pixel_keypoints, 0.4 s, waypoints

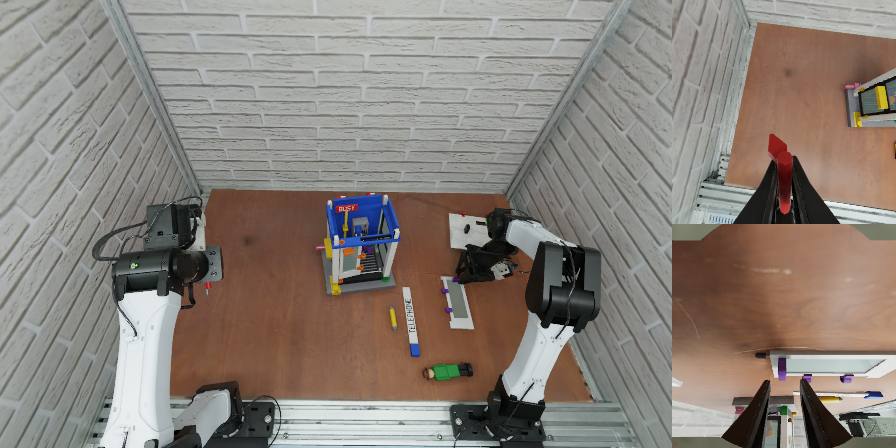R 369 152 975, -35 58 74, -2 78 -62, 30. L -273 86 703, -8 9 99, 99 -10 9, 11. Camera 897, 1 -62 -78

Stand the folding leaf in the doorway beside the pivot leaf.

R648549516619566518622592513 L352563500377559499367560501
